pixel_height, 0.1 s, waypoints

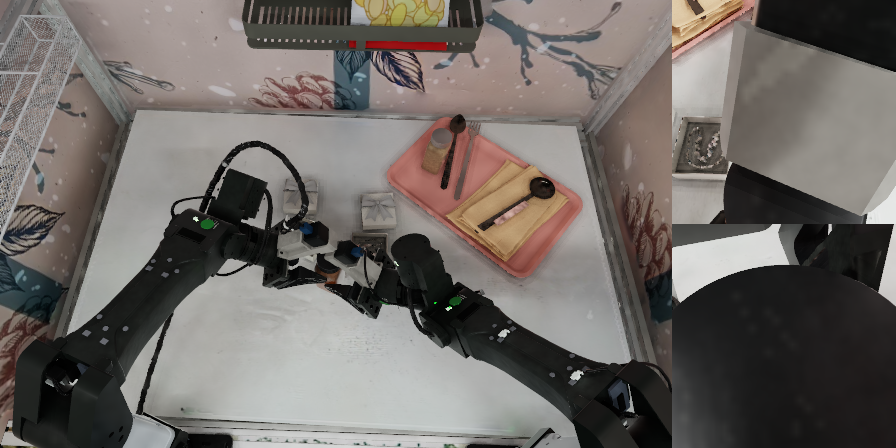R -5 742 259, -81 48 33, 38 1 92, 44. L -32 705 266, 80 60 -4, -3 -2 -100, 48. Camera 882, -1 90 44, 100 1 0

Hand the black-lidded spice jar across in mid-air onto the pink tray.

R335274146501501501494 L319264177501500501489
